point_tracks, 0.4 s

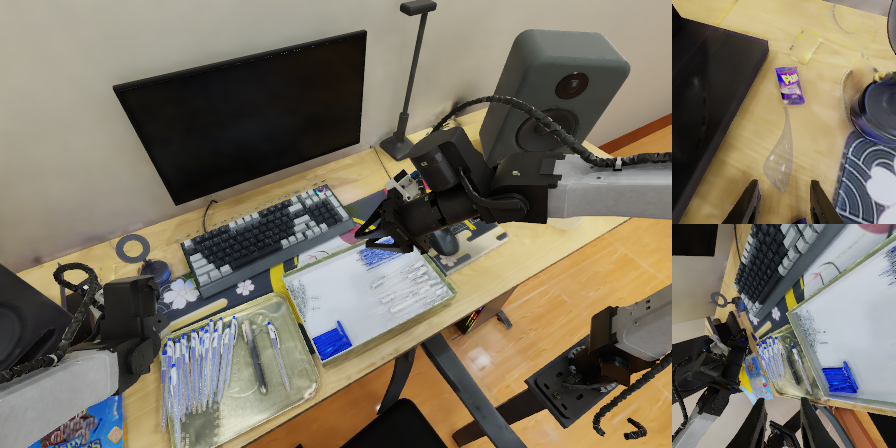R 51 24 568, -74 34 57, 65 57 51, 27. L -394 187 643, -57 5 82, 63 -61 48, 37. Camera 644, 0 -64 -77
0: (430.9, 212.5, 0.499)
1: (357.8, 230.6, 0.556)
2: (374.6, 245.7, 0.580)
10: (134.9, 336.2, 0.545)
11: (143.0, 311.1, 0.657)
12: (115.3, 333.5, 0.629)

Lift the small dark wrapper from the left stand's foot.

0: (431.0, 212.5, 0.499)
1: (358.0, 230.7, 0.557)
2: (374.5, 245.6, 0.580)
10: (128.9, 331.2, 0.556)
11: (138.7, 308.1, 0.669)
12: (110.5, 330.1, 0.640)
